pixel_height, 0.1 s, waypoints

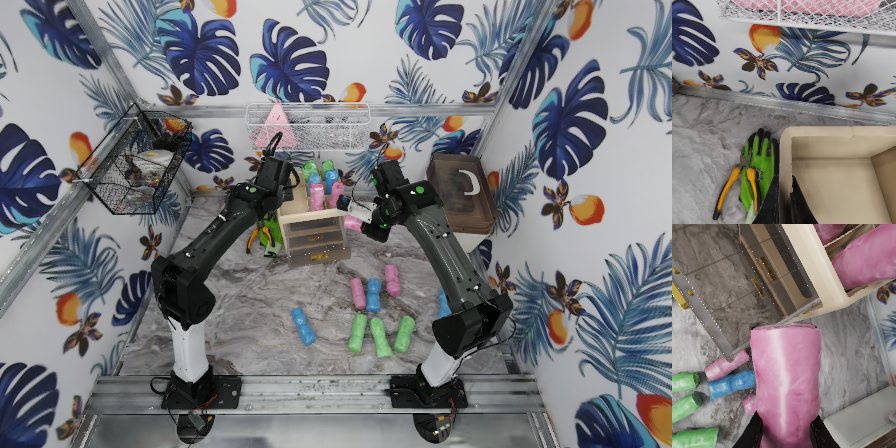R 81 604 470, -30 87 38, 35 -27 90, 26. L -190 612 635, -16 57 81, 98 1 19, 8. Camera 886, 0 78 62, 100 0 0

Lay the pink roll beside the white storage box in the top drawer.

R354225296504482495474 L275187273499500501492
